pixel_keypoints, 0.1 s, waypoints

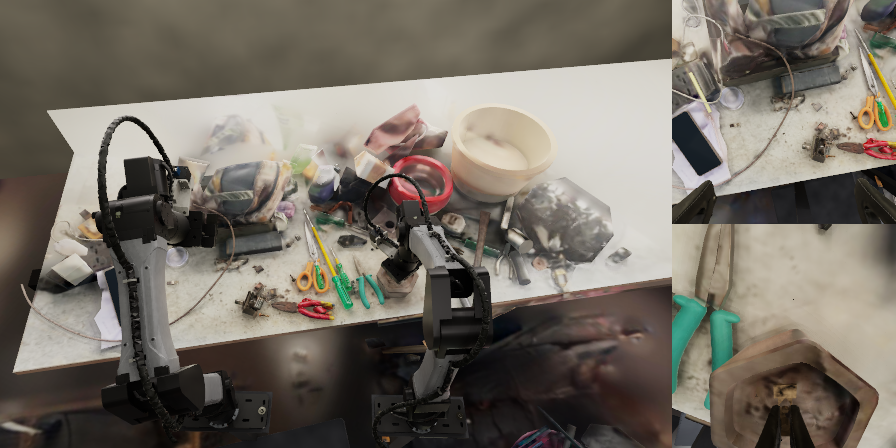R 159 133 1031, -8 49 87, 77 -52 37, 9. L -292 15 793, -2 9 100, 100 3 2, 93. Camera 972, 2 -57 -82

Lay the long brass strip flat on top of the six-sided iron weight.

R574550502559581503565575500 L332503500
